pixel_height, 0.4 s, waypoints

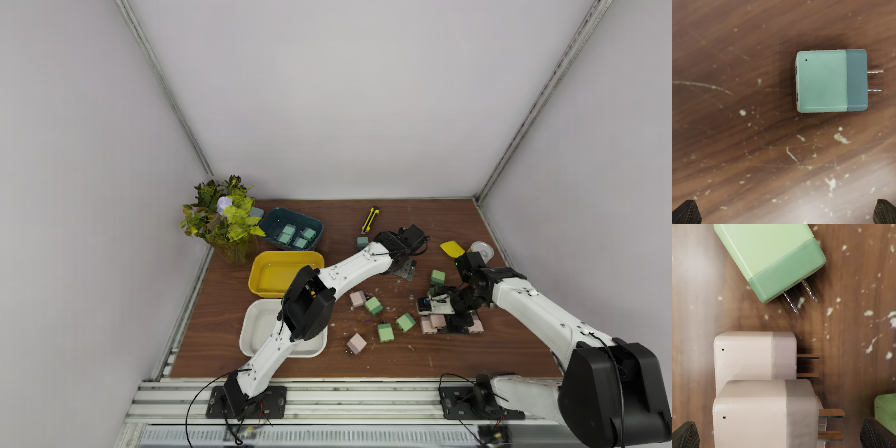R 298 747 255, -28 96 0, 0 0 100, 86. L 178 730 418, 17 91 37, 91 0 -42, 88. Camera 799, -1 77 64, 100 2 0

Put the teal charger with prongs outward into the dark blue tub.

R449313083492510495501 L392266069500500500501
